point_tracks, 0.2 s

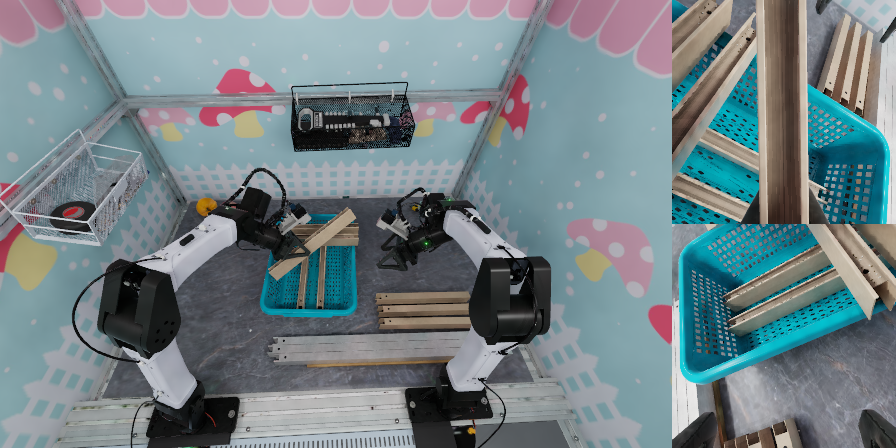R 133 88 755, -77 41 48, 28 -46 84, 84. L -88 75 755, 78 36 50, 36 39 -85, 19. Camera 795, 1 -66 -76
0: (423.4, 239.2, 0.697)
1: (380.8, 266.6, 0.711)
2: (385.9, 245.7, 0.799)
10: (265.3, 236.2, 0.695)
11: (306.4, 254.2, 0.739)
12: (302.7, 247.5, 0.772)

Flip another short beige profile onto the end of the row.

0: (419.6, 229.8, 0.695)
1: (372.2, 247.6, 0.693)
2: (378.2, 233.1, 0.787)
10: (262.9, 233.9, 0.680)
11: (308.5, 242.1, 0.720)
12: (306.7, 239.4, 0.738)
